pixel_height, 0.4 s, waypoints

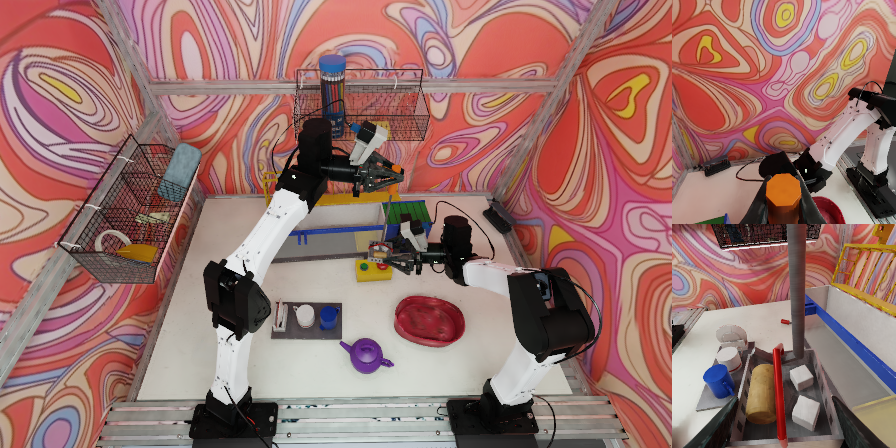R 140 705 485, -98 15 14, 15 7 99, 60. L 130 439 496, 99 0 -16, -16 0 -99, 17. Camera 891, 0 77 64, 100 0 0

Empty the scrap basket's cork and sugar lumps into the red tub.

R388259197503499501496 L398175452499500500483
